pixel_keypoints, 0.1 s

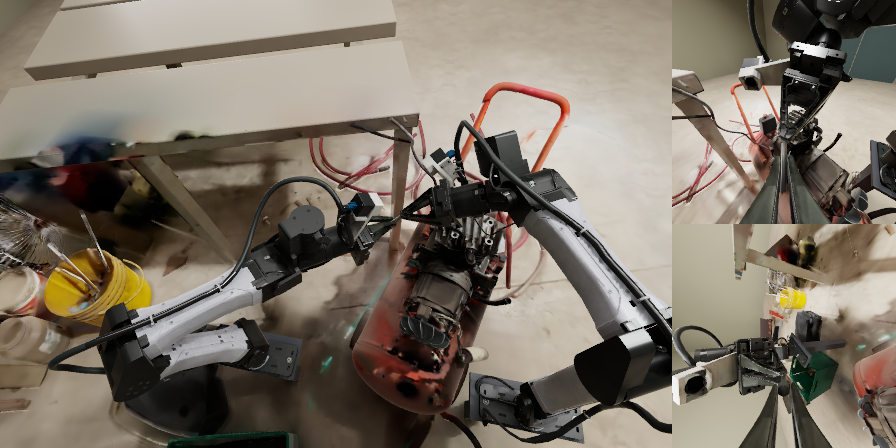R 139 -20 670, -87 19 46, 50 28 82, 11. L 103 -2 676, 91 -30 28, 40 78 -48, 6. Camera 1343, -9 -49 -87

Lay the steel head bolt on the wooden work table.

R636464500568479491575491508 L496527501554504503550493499
